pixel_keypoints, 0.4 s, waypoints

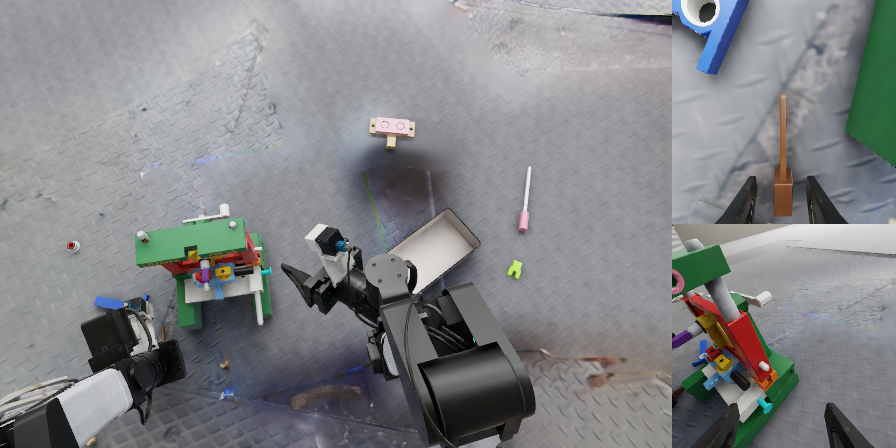R -58 53 758, -79 -42 45, 61 -65 46, 63. L -307 243 828, -7 12 99, 95 -29 10, 38. Camera 875, 0 -36 -93

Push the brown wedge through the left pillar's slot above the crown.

R524601500450573502480525499 L308721499337699496325705501
